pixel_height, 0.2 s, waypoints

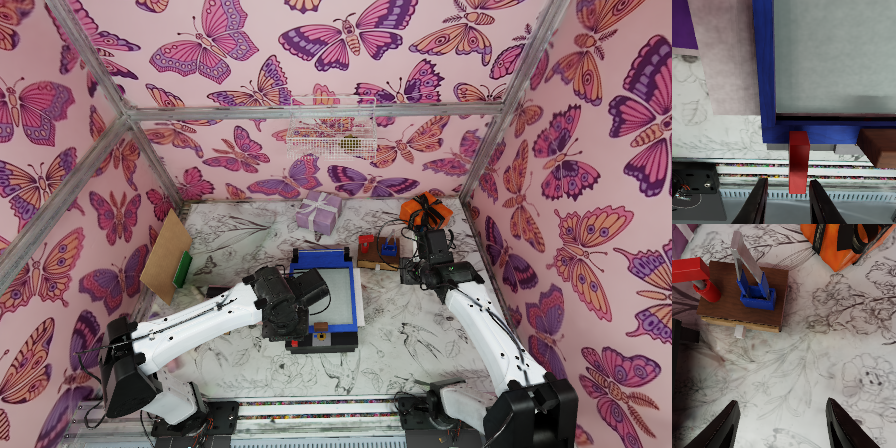R 212 711 413, -1 82 57, 100 0 2, 60. L -115 735 245, 0 100 3, 100 0 4, 30. Camera 888, 0 78 63, 100 1 0

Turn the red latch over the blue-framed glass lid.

R414269178500500500499 L269329187520502503501
